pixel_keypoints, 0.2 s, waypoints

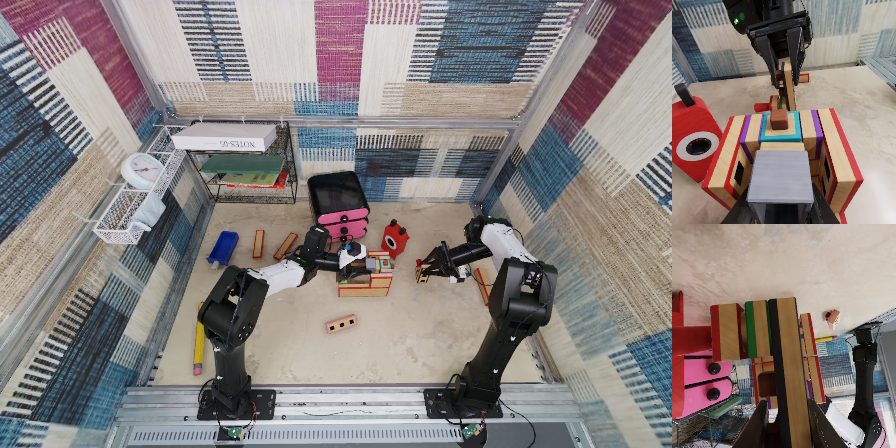R 276 137 887, -81 40 43, -4 69 -72, 27. L 93 130 877, 96 15 23, 0 84 -54, 31. Camera 911, 1 -63 -78

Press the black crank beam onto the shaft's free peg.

R627545500588562489589570511 L493558518530573521530565504
